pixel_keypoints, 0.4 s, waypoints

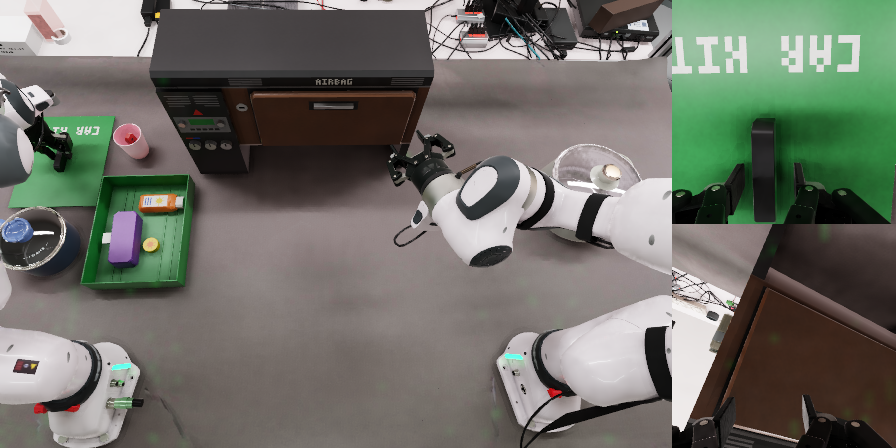R 156 -182 887, -27 -68 68, -87 47 12, 60. L -799 -199 1160, -3 39 92, 100 -2 4, 45. Camera 1049, 3 -39 -92

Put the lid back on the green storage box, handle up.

R593426500585366500555391499 L200360506240397506214398505
